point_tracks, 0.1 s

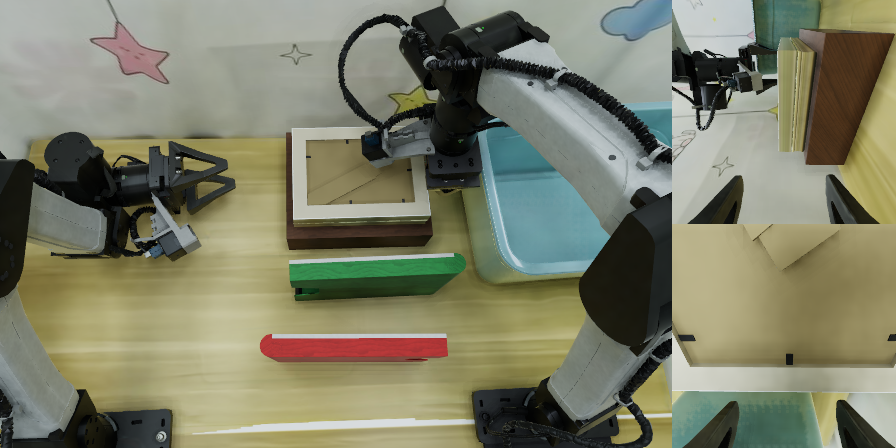R 152 -81 681, 6 33 94, -4 -94 34, 70. L -162 -69 679, 99 -12 8, -4 33 94, 60. Camera 721, 3 -32 -95
0: (456.5, 122.9, 0.568)
1: (445.3, 196.3, 0.666)
2: (438.3, 139.9, 0.696)
10: (137.6, 185.3, 0.669)
11: (228.0, 186.9, 0.717)
12: (217.7, 163.2, 0.642)

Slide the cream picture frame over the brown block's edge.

0: (436.6, 125.3, 0.569)
1: (427.5, 197.6, 0.668)
2: (421.4, 140.9, 0.698)
10: (137.5, 185.3, 0.669)
11: (228.0, 186.9, 0.717)
12: (217.7, 163.2, 0.642)
